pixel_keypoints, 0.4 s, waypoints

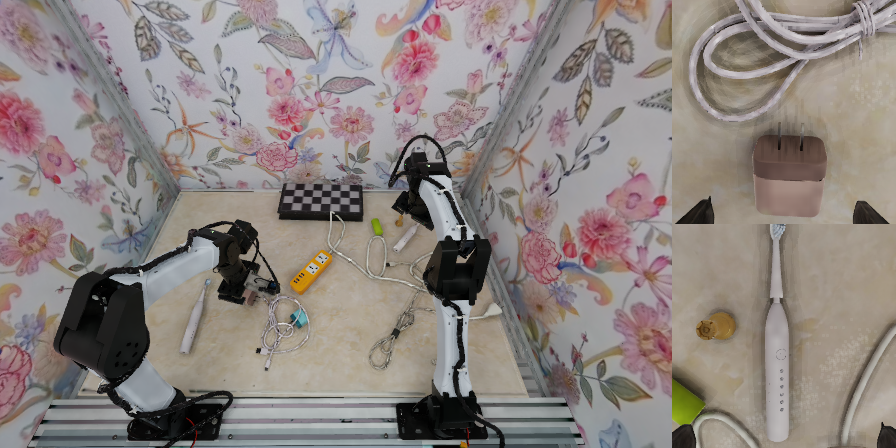R 253 -16 886, 18 42 89, 77 50 -40, 91. L -258 191 802, 1 60 80, -24 78 -58, 71. Camera 796, 1 -63 -77

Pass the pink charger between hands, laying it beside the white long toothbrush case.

R582465494563480497597508491 L401583554404634541419589547
